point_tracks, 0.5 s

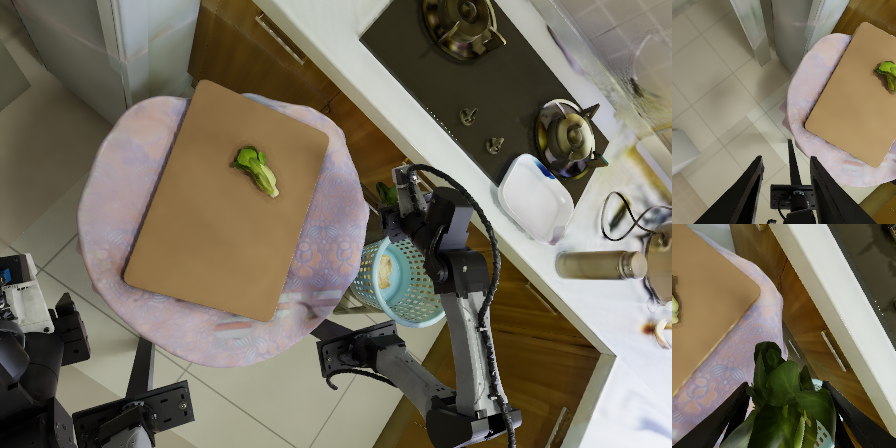R 122 -47 884, -29 -49 82, 94 -31 15, 69. L -373 105 552, -41 -40 82, 91 -17 37, 46. Camera 969, 38 -5 -92
0: (421.9, 230.8, 0.786)
1: (375.4, 207.8, 0.878)
2: (415.2, 194.8, 0.891)
10: (28.6, 370.2, 0.453)
11: (74.3, 300.2, 0.564)
12: (14.4, 312.6, 0.539)

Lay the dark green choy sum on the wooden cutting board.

0: (389.9, 238.4, 0.775)
1: (344.9, 213.9, 0.864)
2: (383.7, 197.8, 0.875)
10: (28.6, 370.0, 0.453)
11: (74.3, 300.1, 0.564)
12: (14.2, 312.6, 0.539)
